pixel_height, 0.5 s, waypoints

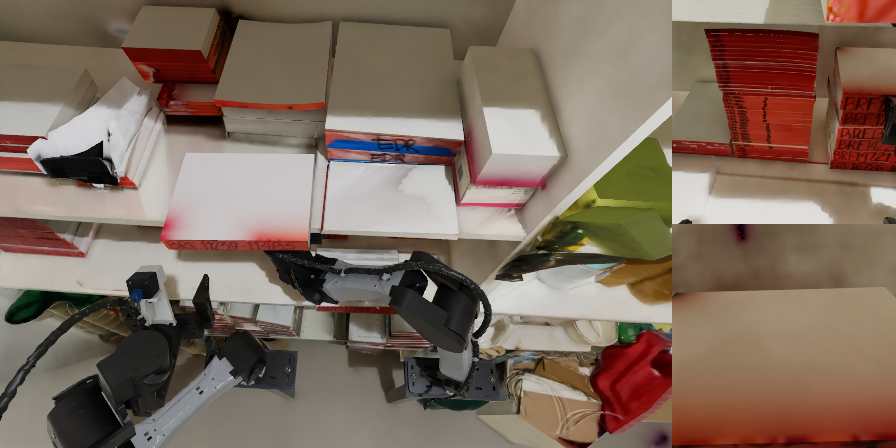R -69 692 435, 4 13 99, 100 2 -5, 77. L -257 576 203, -4 28 96, 100 0 5, 82. Camera 887, 1 87 48, 100 -1 0

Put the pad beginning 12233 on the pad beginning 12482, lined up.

R303207183498500495501 L180283312500500500501
